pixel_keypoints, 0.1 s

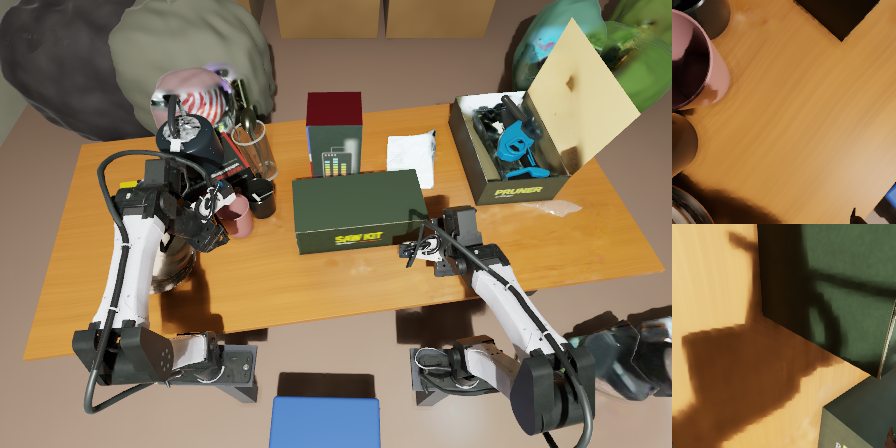R 256 47 965, -2 -10 99, -8 -99 -10, 92. L -272 21 883, 30 21 93, 75 55 -37, 52. Camera 978, -2 -52 -85

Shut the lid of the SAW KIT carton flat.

R624531471607545478606479467 L346497500392528499370500502
